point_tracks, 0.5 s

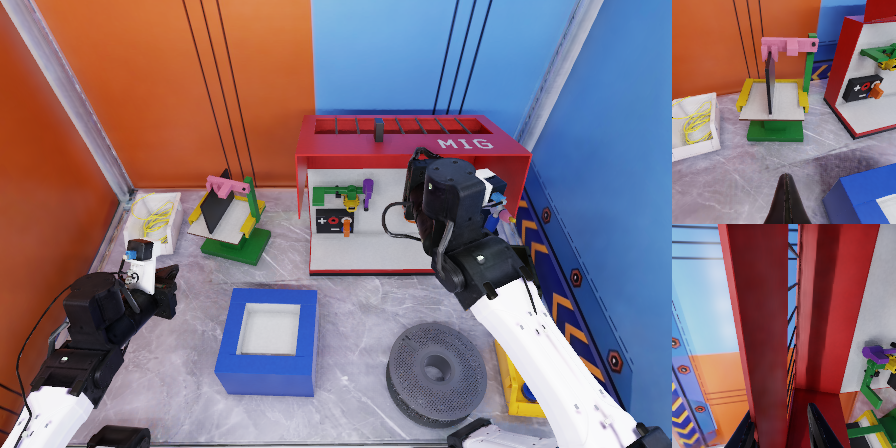R 140 -103 654, -1 -67 75, 0 75 67, 36. L -312 90 756, 24 -47 85, 97 20 -16, 0. Camera 873, 0 -65 -76
0: (434.4, 208.1, 0.565)
1: (422.6, 147.7, 0.636)
2: (417.7, 176.3, 0.673)
10: (131.3, 312.0, 0.654)
11: (178.4, 271.8, 0.754)
12: (169.1, 269.5, 0.757)

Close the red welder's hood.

0: (432.4, 256.6, 0.581)
1: (420.7, 192.2, 0.651)
2: (415.8, 217.5, 0.688)
10: (131.3, 312.0, 0.654)
11: (178.5, 271.8, 0.754)
12: (169.1, 269.5, 0.757)
